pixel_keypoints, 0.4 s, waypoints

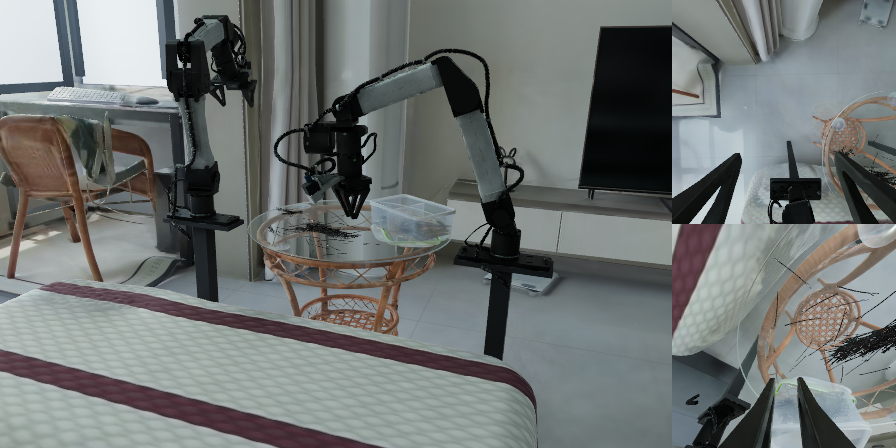R 36 -26 1293, 5 96 29, -40 -25 88, 23. L -304 -373 1696, 16 74 65, 93 10 -35, 94. Camera 447, 1 -96 -29

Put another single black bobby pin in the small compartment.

R498448483500528481495518487 L391266500
